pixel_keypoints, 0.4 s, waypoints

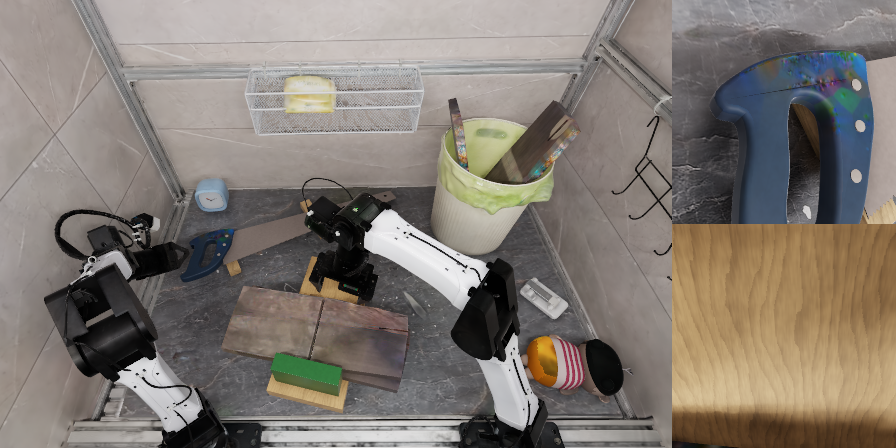R 8 150 785, -15 69 71, 95 31 -10, 84. L -410 81 941, 31 -10 95, 91 -27 -32, 44. Camera 876, -2 -64 -77

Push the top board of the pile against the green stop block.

R518574479485617476534647459 L305561500351543501334551499
